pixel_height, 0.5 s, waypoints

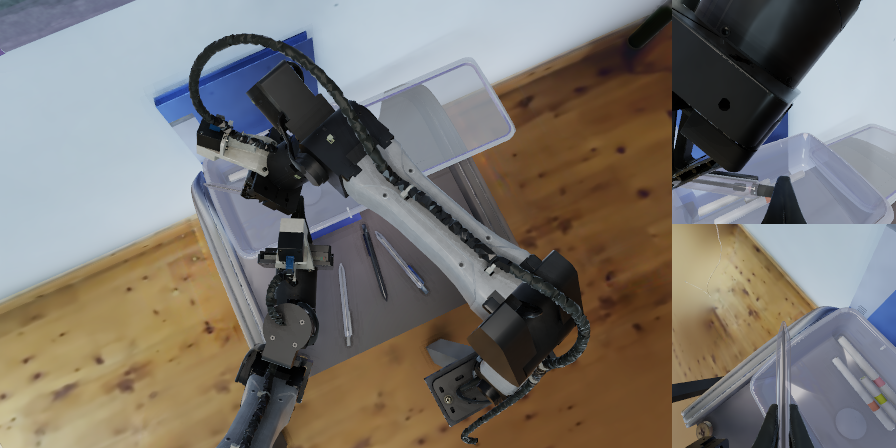R -120 680 168, -62 77 -12, 19 30 93, 9. L -51 692 149, 4 1 100, 100 0 -4, 0. Camera 864, 0 98 17, 100 0 0

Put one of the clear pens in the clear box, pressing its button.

R255192175498497498491 L312218173501502501500
